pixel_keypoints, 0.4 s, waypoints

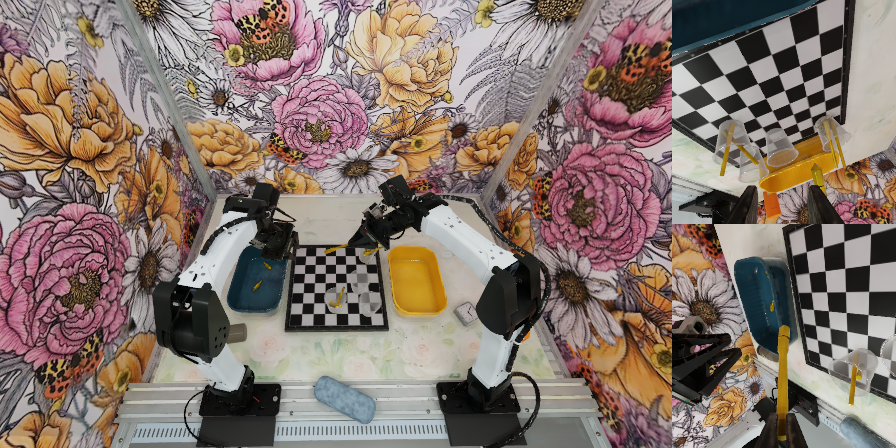R 47 52 800, -75 42 51, 64 62 45, 6. L -120 81 817, 39 45 80, 26 -89 37, 32. Camera 879, 1 -64 -77

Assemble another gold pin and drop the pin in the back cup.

R565490521530516537533522527 L432520501463537490447558510
